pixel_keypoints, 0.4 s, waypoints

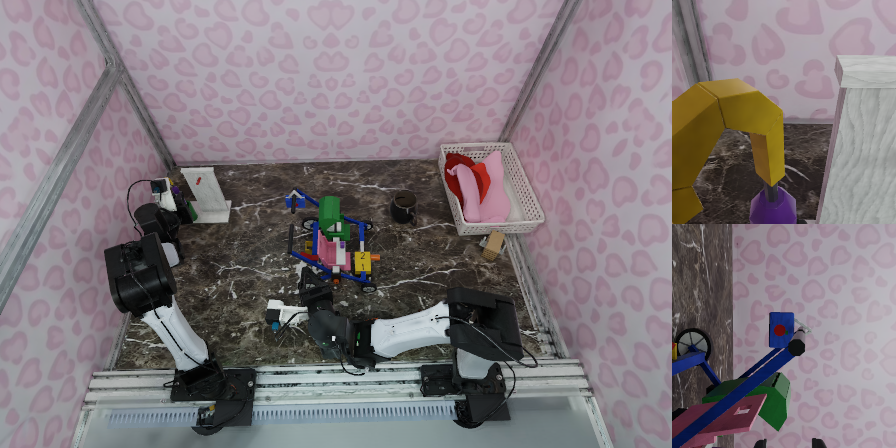R -68 118 851, -36 -73 59, -3 -62 -79, 21. L -460 -81 1068, -9 -71 70, 100 -9 3, 15. Camera 986, 0 -55 -83

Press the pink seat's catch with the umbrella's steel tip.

R488644500472581497470570503 L327487469341443470334443470
